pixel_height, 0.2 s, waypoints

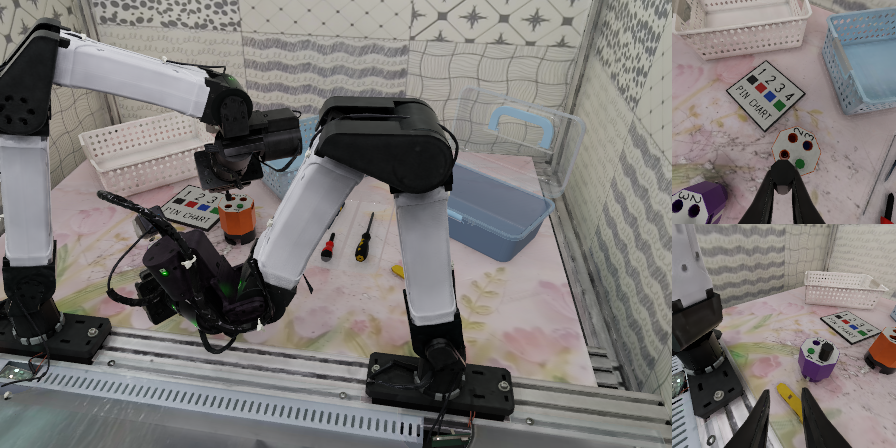R -265 509 583, -64 28 71, 74 -2 68, 28. L -197 486 802, -27 71 65, 93 1 38, 16. Camera 638, 0 59 81, 100 0 0

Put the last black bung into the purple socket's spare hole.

R156271128500500500501 L227183144504501503485
